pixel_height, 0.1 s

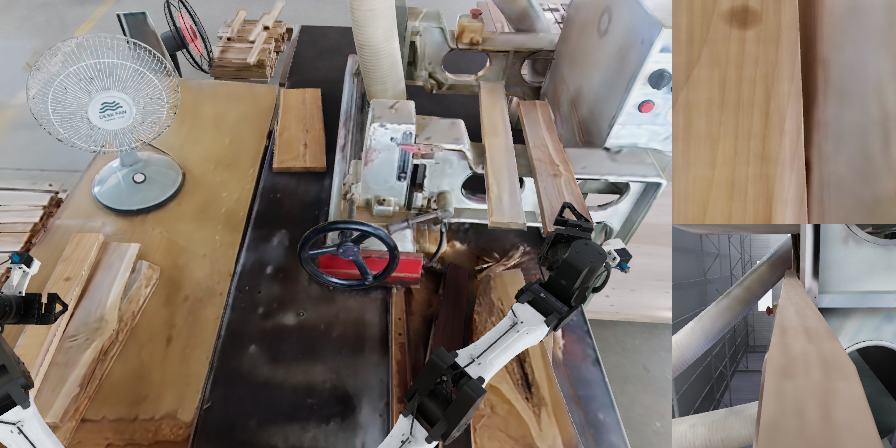R 455 704 675, 24 -1 97, 0 100 2, 71. L -654 915 605, 10 83 56, 100 -8 -5, 94. Camera 1019, 0 73 69, 100 0 0

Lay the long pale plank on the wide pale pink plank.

R560220312499500501499 L036295140508499506501
